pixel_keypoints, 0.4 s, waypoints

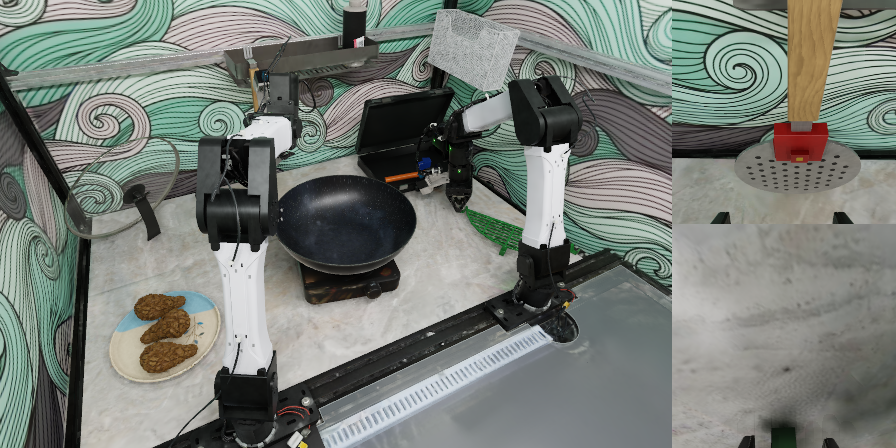R 348 -56 1063, 18 77 62, 29 -64 71, 30. L -174 -239 902, -43 -26 87, 89 -28 35, 47. Camera 665, -1 -77 -64

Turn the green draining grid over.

R623422504622485498623467504 L448345487445333484421341488
